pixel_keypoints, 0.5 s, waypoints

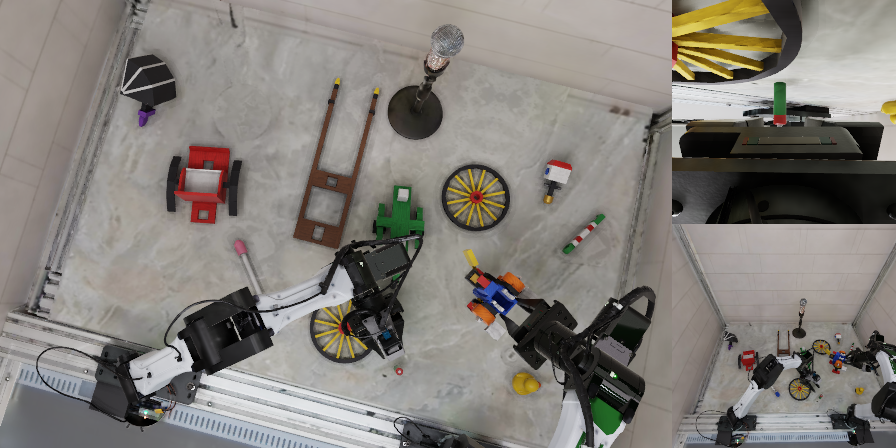R 302 149 945, -37 -32 87, 69 -73 2, 32. L 104 238 1064, 40 85 34, 90 -44 5, 35. Camera 1139, 0 -13 -99

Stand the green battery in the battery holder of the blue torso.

R724683518666650518681626520 L532616509565683507543699506
